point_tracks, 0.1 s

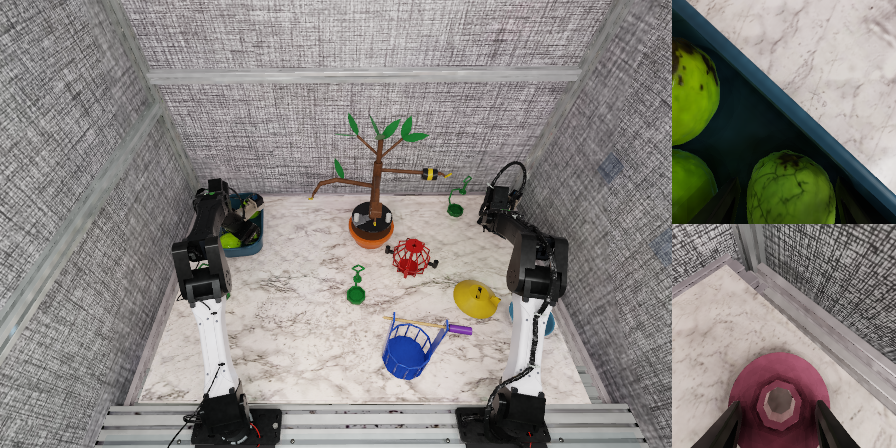R 558 2 1108, 53 7 84, 70 53 -48, 55. L -286 27 1083, 27 32 91, 77 50 -40, 68. Camera 887, -1 -64 -77
0: (495.0, 221.8, 1.007)
1: (489.0, 218.7, 1.126)
2: (509.7, 230.4, 1.090)
10: (230.0, 220.2, 0.974)
11: (259.3, 238.8, 1.065)
12: (241.8, 225.4, 1.100)

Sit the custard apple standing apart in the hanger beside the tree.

0: (495.0, 221.6, 1.006)
1: (488.8, 218.6, 1.126)
2: (509.4, 230.3, 1.090)
10: (230.1, 221.5, 0.974)
11: (259.4, 240.2, 1.065)
12: (241.7, 227.2, 1.101)
